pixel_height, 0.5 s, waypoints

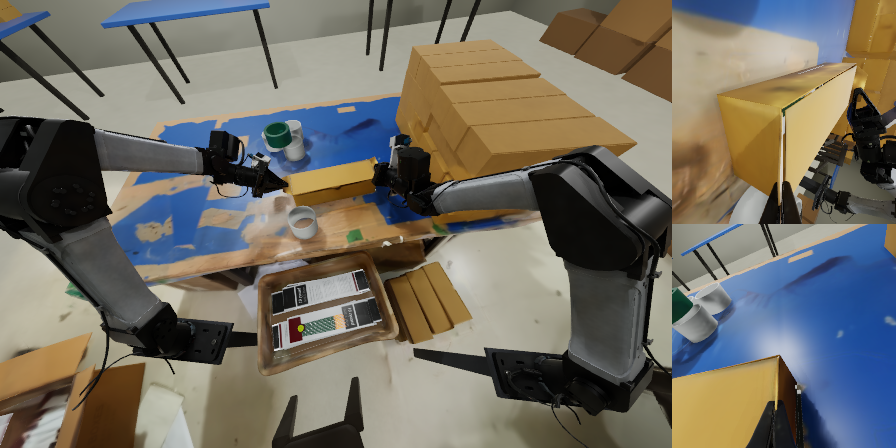R 119 442 491, -35 34 88, 90 37 22, 2. L -187 448 428, 82 54 19, 53 -84 12, 3. Camera 528, -4 85 52, 100 4 0

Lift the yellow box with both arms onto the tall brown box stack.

R377167087499500498498 L284184084500499502498
